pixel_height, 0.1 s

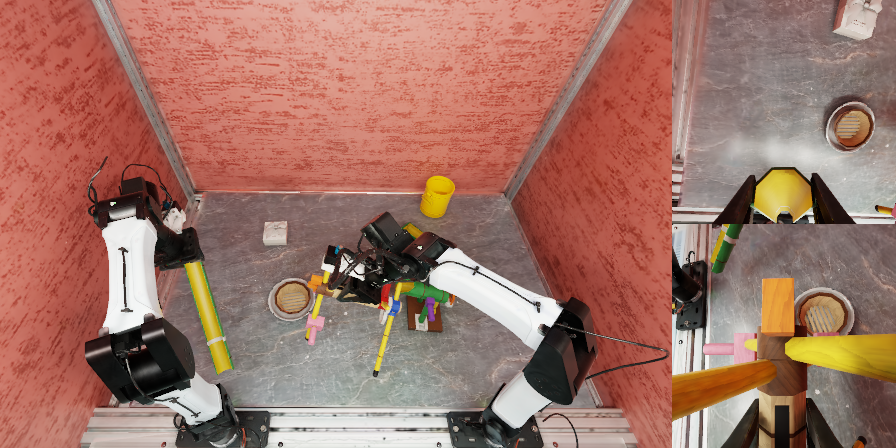R 22 680 358, -66 75 -1, 12 12 98, 28. L -326 649 420, 11 96 26, 95 -18 24, 40. Camera 883, 1 77 63, 100 -1 0

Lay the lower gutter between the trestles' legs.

R341297174503497486472 L195262211493478486460
